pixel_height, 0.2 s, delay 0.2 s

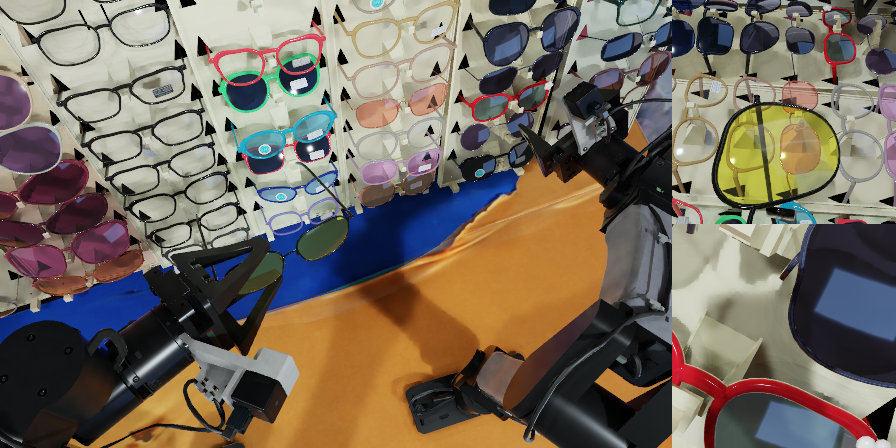R 302 576 386, -43 30 85, 76 -38 52, 77. L -68 428 117, 73 16 66, 13 92 -37, 45. Camera 801, 0 94 35, 100 0 0

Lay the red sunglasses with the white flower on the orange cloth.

R549108228501501500501 L263267373500500500493
